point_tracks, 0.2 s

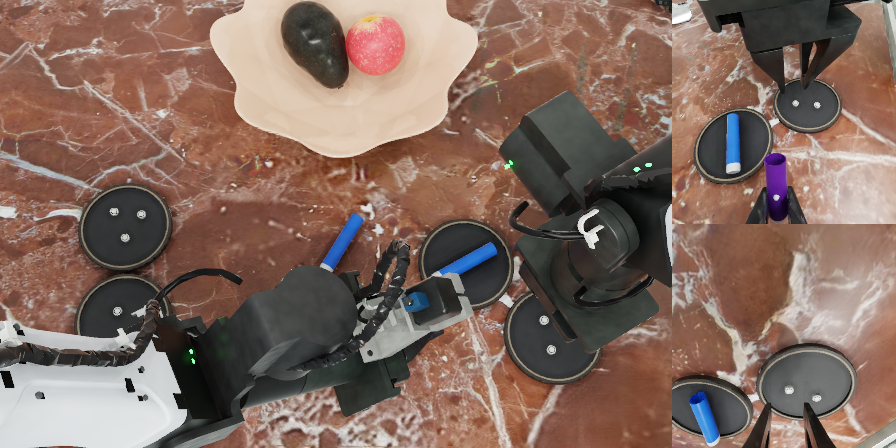R 193 70 694, 1 36 93, 50 81 -32, 23. L 77 88 680, 80 -8 60, 31 90 -29, 13. Camera 718, -1 -35 -94
0: (599.3, 261.7, 0.582)
1: (543.8, 284.1, 0.701)
2: (573.0, 326.2, 0.688)
10: (310.9, 352.7, 0.608)
11: (433.0, 345.7, 0.675)
12: (419.4, 309.1, 0.685)

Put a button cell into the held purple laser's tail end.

0: (597.4, 261.1, 0.586)
1: (542.8, 283.9, 0.705)
2: (571.9, 326.2, 0.691)
10: (323.2, 348.1, 0.593)
11: (455.0, 324.4, 0.650)
12: (440.6, 295.0, 0.659)
